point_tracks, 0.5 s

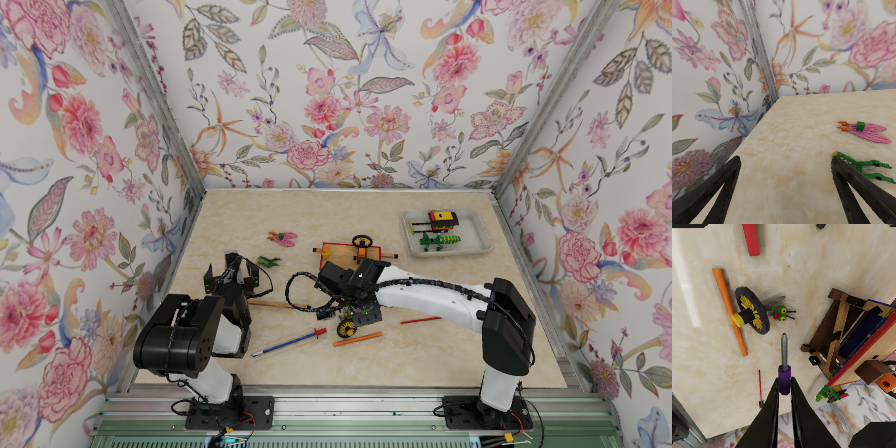R 72 213 821, 10 35 93, -24 -90 36, 10. L -299 116 890, -35 -64 68, 92 -10 38, 92. Camera 876, 1 -64 -77
0: (362.6, 300.4, 0.709)
1: (365.4, 311.8, 0.816)
2: (362.2, 300.3, 0.827)
10: (235.5, 299.6, 0.808)
11: (250.1, 262.2, 0.911)
12: (208.3, 268.4, 0.869)

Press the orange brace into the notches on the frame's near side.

0: (369.3, 295.1, 0.757)
1: (370.2, 314.8, 0.851)
2: (371.0, 307.5, 0.862)
10: (235.5, 299.6, 0.808)
11: (250.1, 262.2, 0.911)
12: (208.3, 268.3, 0.869)
